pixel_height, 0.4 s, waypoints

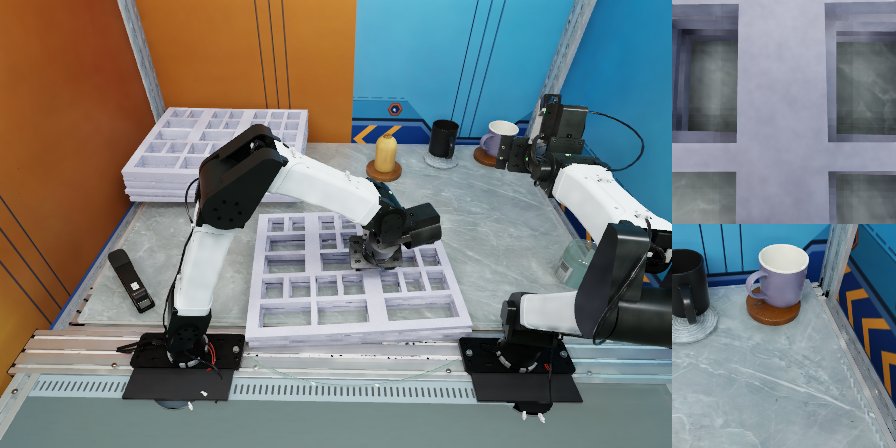R 409 434 715, 24 39 89, 97 -4 -24, 93. L 79 628 581, -5 86 51, 100 1 8, 32. Camera 676, 1 67 74, 100 -1 0

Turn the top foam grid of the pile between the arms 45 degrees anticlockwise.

R529151242500500500500 L367248072500469499468
